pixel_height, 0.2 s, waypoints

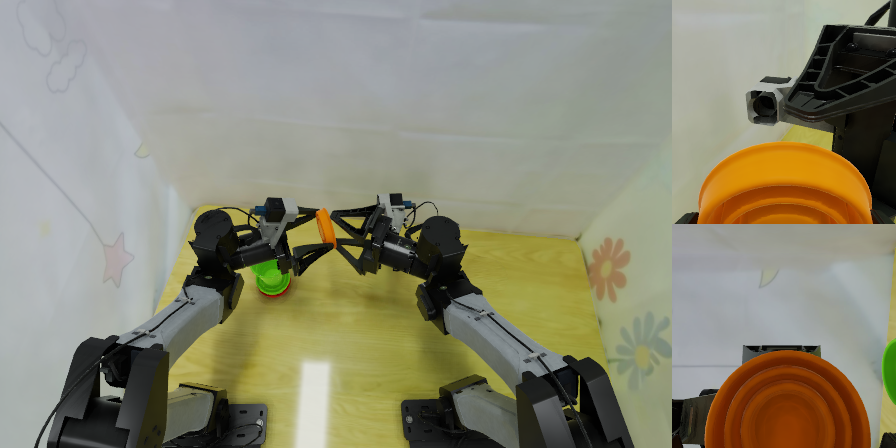R 8 606 369, -91 4 41, 4 100 -1, 91. L -23 608 372, 95 1 31, 31 -1 -95, 73. Camera 852, 1 84 54, 100 -1 0

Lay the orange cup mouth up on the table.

R332228242500502500501 L321230244500500500485
